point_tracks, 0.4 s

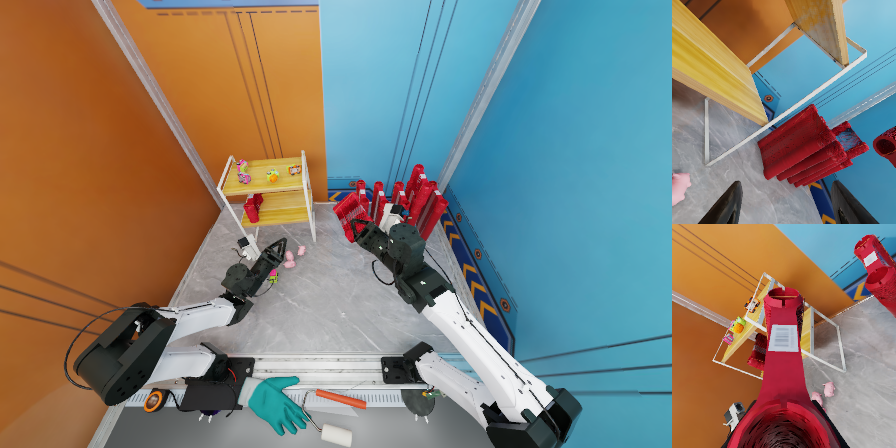R 63 2 590, -50 -53 69, 59 37 72, 35. L -193 67 713, 43 -73 53, 49 -31 -82, 58. Camera 794, 0 -64 -77
0: (385.0, 249.9, 0.508)
1: (352.5, 221.0, 0.571)
2: (362.3, 228.0, 0.610)
10: (259.8, 272.2, 0.649)
11: (284.4, 240.4, 0.681)
12: (278.4, 245.5, 0.744)

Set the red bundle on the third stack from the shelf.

0: (400.1, 239.4, 0.470)
1: (382.4, 213.6, 0.570)
2: (389.2, 214.1, 0.572)
10: (253.1, 264.6, 0.674)
11: (270.8, 232.2, 0.730)
12: (253.0, 235.3, 0.753)
